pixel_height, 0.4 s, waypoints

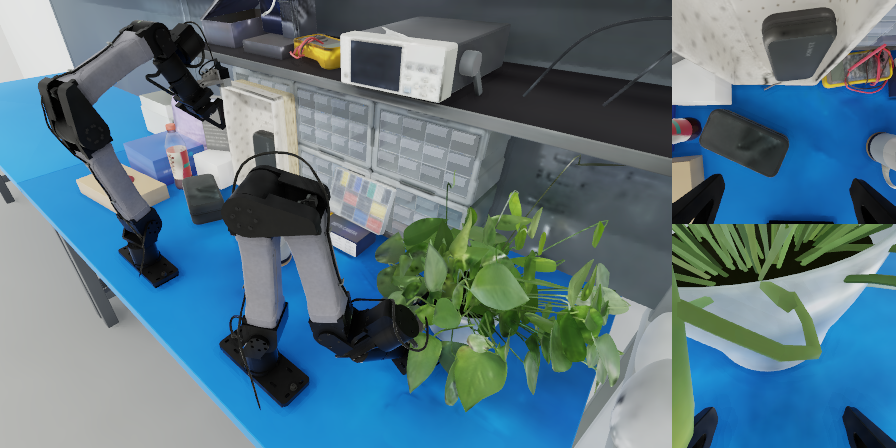R 178 634 499, 74 50 44, 48 7 -88, 92. L -333 353 996, 32 89 33, 73 -1 -69, 92. Camera 663, 0 57 82, 100 0 0

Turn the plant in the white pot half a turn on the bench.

R426327057498534488499 L212120311
